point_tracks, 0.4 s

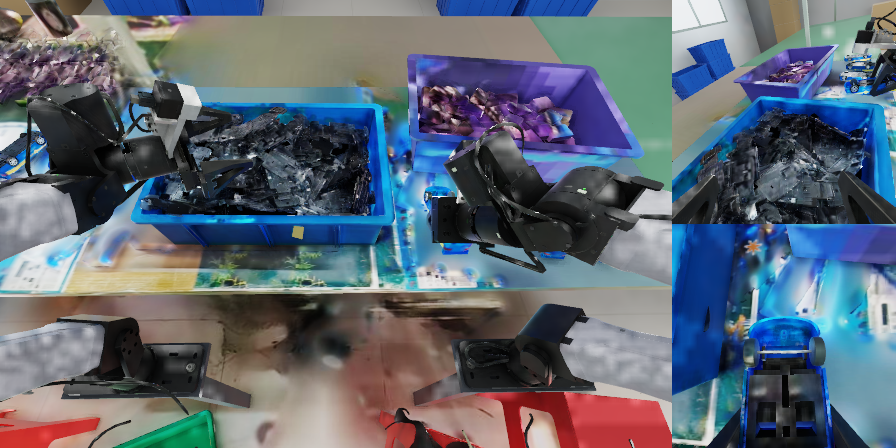R 187 -8 537, -9 -4 100, 100 0 9, 50. L -159 -130 490, 87 -31 39, 44 85 -29, 91. Camera 556, 1 -54 -84
0: (485.4, 220.9, 0.418)
1: (426.0, 219.1, 0.534)
2: (465.6, 218.9, 0.540)
10: (148.1, 157.9, 0.443)
11: (245.9, 168.8, 0.473)
12: (221.3, 113.2, 0.506)

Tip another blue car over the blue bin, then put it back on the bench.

0: (465.4, 236.4, 0.477)
1: (430.2, 222.6, 0.595)
2: (444.4, 222.0, 0.595)
10: (148.0, 157.8, 0.443)
11: (246.0, 168.9, 0.473)
12: (221.2, 113.0, 0.506)
